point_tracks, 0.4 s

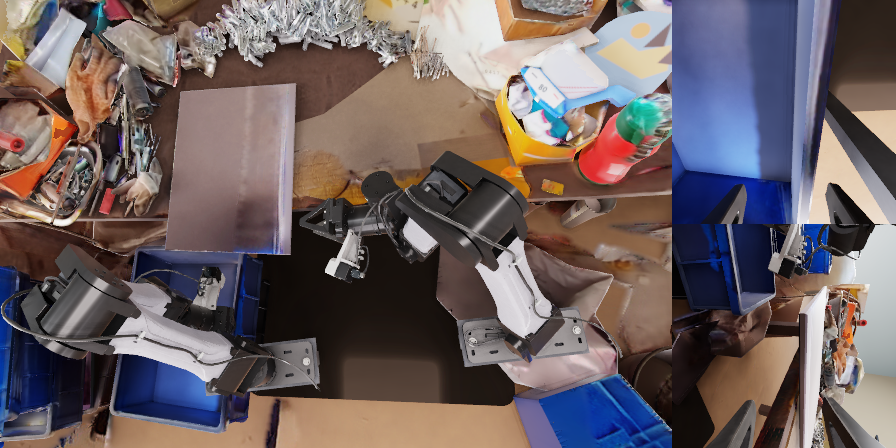R -46 4 902, -90 10 42, -43 -29 -85, 51. L -256 223 1011, 17 30 94, 98 1 -18, 56. Camera 873, -11 -26 -96
0: (369.6, 219.8, 0.851)
1: (321.1, 230.9, 0.933)
2: (303.9, 220.6, 0.872)
10: (194.9, 319.9, 0.898)
11: (236.2, 326.1, 1.004)
12: (203.7, 324.5, 1.018)

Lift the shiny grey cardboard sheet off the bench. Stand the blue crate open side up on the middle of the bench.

0: (365.8, 217.7, 0.850)
1: (315.8, 228.8, 0.927)
2: (299.6, 219.8, 0.866)
10: (197.9, 321.7, 0.899)
11: (240.4, 329.1, 1.002)
12: (208.3, 327.9, 1.018)
